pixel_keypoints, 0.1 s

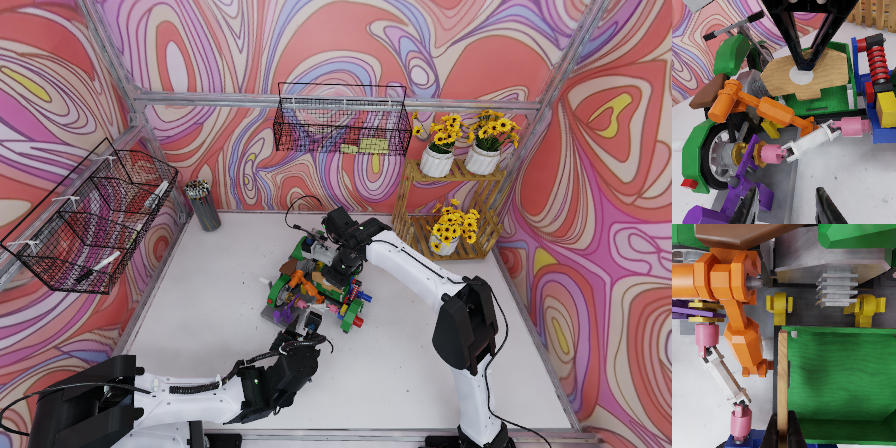R -15 149 805, -35 53 77, 45 -62 64, 4. L -80 245 733, 15 -46 88, 88 47 9, 33. Camera 818, 2 -70 -72

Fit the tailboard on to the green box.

R511553502493585505495578498 L454708509477651505460640510
